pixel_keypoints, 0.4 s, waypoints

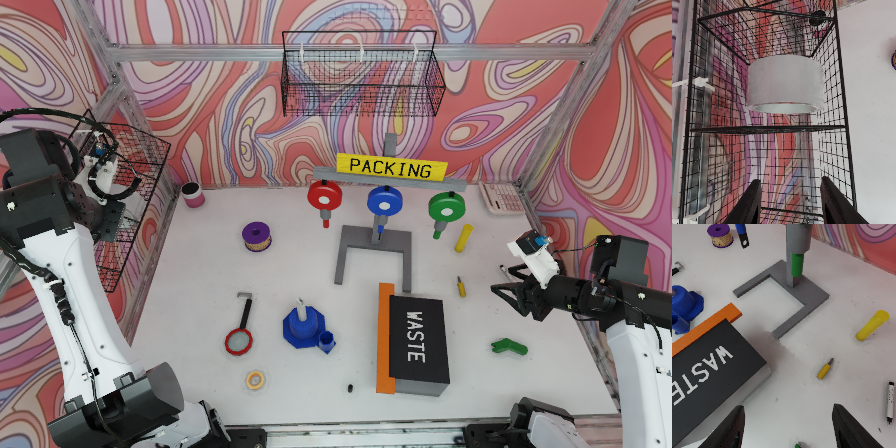R 325 108 706, -52 -7 85, 76 -50 42, 57. L -409 -11 633, -34 3 94, 91 24 33, 39. Camera 872, 0 -63 -78

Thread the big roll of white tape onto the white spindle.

R734605500656602498680566502 L255480516286474515227473475
